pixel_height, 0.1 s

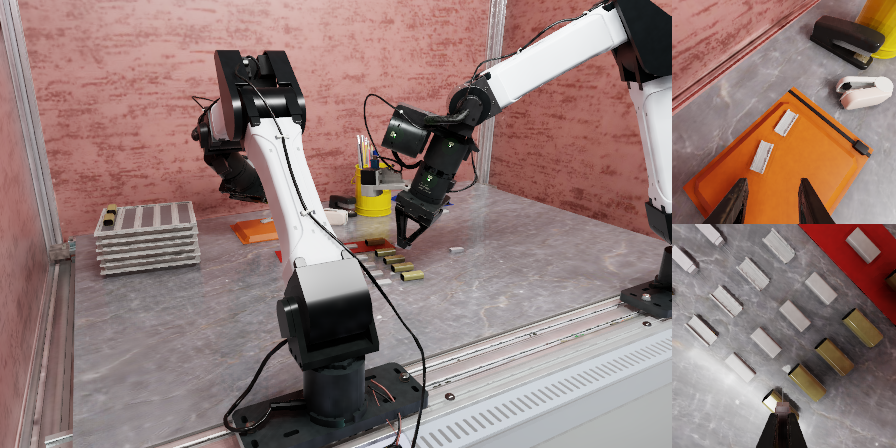R 117 291 768, -32 93 16, 47 0 88, 9. L -156 283 998, 30 65 70, 92 0 -40, 37. Camera 360, 0 32 95, 100 0 0

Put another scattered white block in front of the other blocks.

R385255055499475498494 L264199077500500500501
